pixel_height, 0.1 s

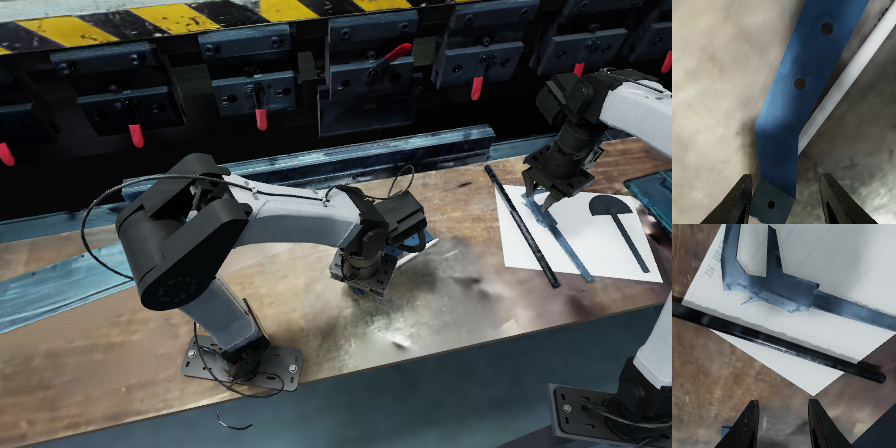R 389 617 492, 0 100 -1, 55 -1 -83, 36. L 52 686 354, 8 99 15, 91 -1 -41, 50. Camera 717, 0 82 58, 100 0 0

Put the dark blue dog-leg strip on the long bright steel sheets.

R539199100500500500501 L362282020499499502501
